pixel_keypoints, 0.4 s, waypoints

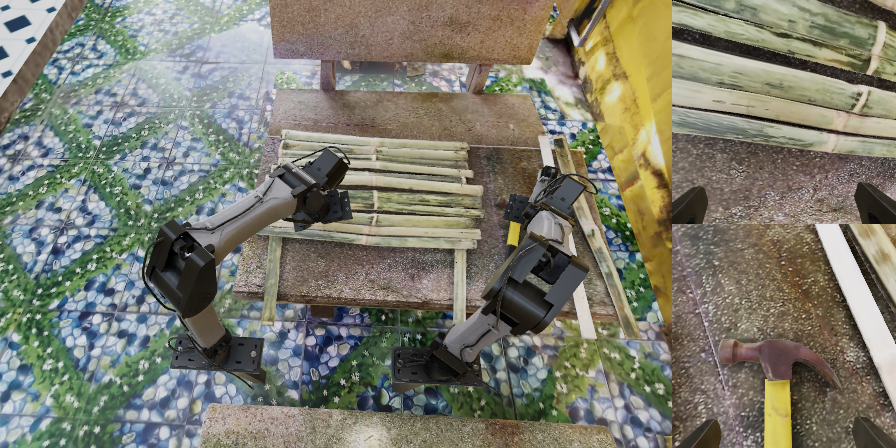R 503 -38 968, 30 -16 94, 93 28 -25, 79. L -22 -16 906, 21 22 95, 96 -22 -16, 91. Camera 930, 1 -47 -88

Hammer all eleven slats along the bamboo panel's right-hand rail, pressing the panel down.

R702494469665483477711503477 L478470501514482499469499502
